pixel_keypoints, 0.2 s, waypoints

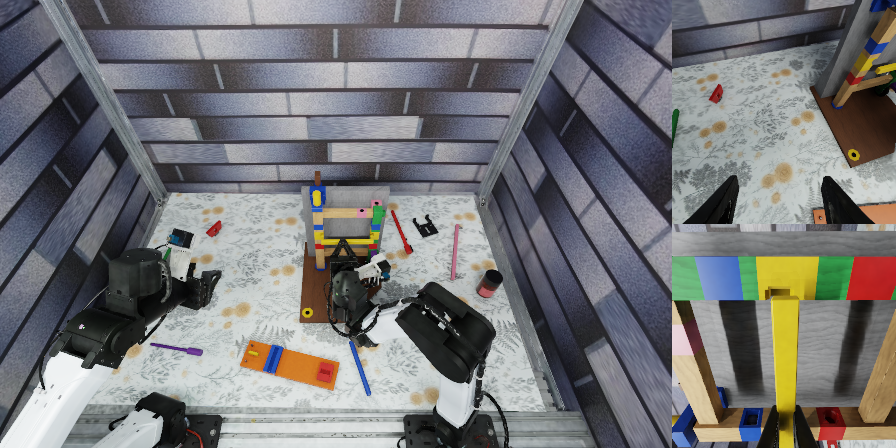R 18 54 868, -2 -77 64, 1 64 77, 11. L -279 101 714, 24 -24 94, 95 23 -19, 60. Camera 875, 0 -64 -77

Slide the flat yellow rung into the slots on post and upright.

R508588504507524509507531499 L329608500387579499352562501
